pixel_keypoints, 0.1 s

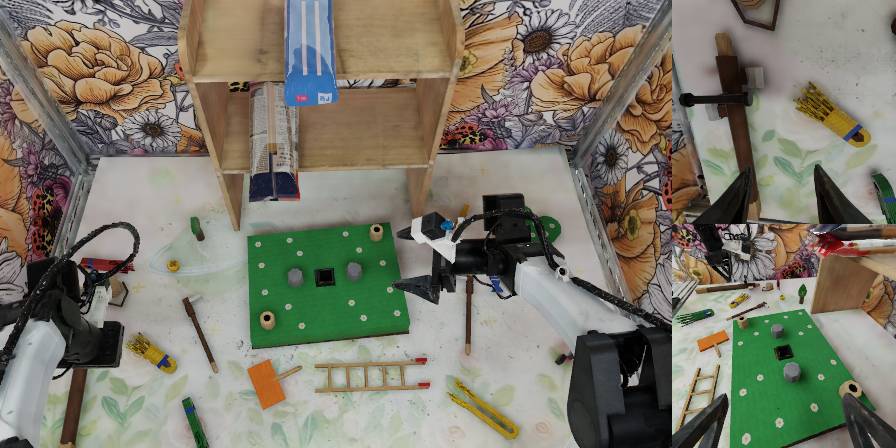R 113 59 865, -93 5 37, 16 -84 52, 93. L -394 217 848, -10 41 91, 99 1 10, 49. Camera 926, 1 -53 -85

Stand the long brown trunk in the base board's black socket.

R637549500562594502568512498 L226668513280697505235698510
